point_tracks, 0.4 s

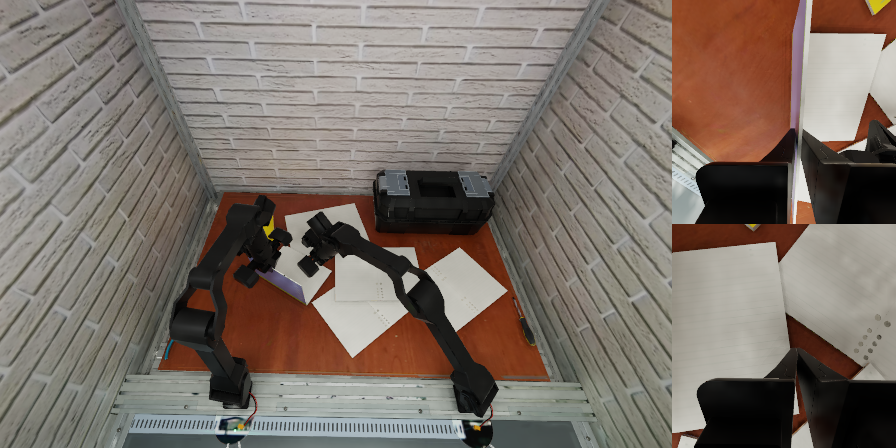R -65 114 992, -36 31 88, 65 -59 48, 0. L -192 134 846, 8 63 78, 53 -69 50, 2. Camera 890, 1 -63 -78
0: (329.1, 248.5, 0.887)
1: (315.3, 258.6, 0.988)
2: (319.2, 254.9, 0.997)
10: (259.5, 246.2, 0.753)
11: (273.4, 266.4, 0.851)
12: (268.7, 272.0, 0.841)

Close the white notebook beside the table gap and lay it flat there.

0: (330.9, 246.8, 0.887)
1: (316.8, 257.0, 0.987)
2: (320.7, 253.3, 0.997)
10: (260.5, 243.4, 0.752)
11: (273.3, 265.1, 0.849)
12: (268.9, 270.2, 0.838)
